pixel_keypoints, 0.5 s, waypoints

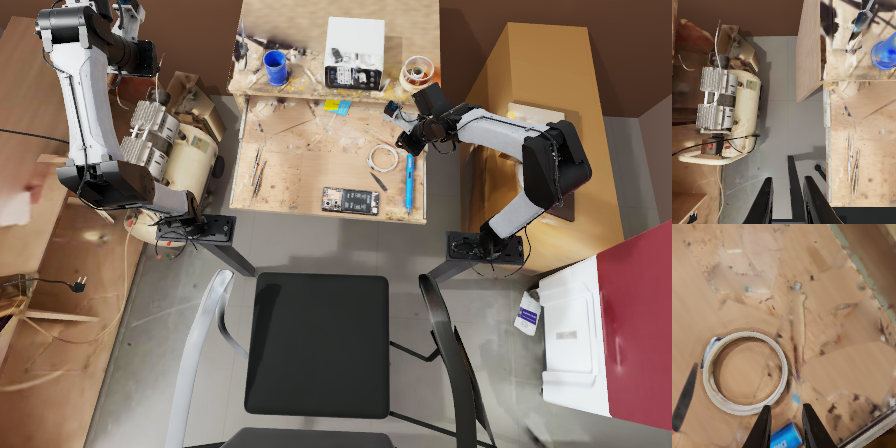R 184 -235 1033, -39 0 92, 57 -78 24, 23. L -411 -347 804, 1 -18 98, 100 7 0, 23. Camera 985, 1 -30 -95

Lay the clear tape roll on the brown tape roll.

R578369551551394545560376547 L283244500327268500305266500
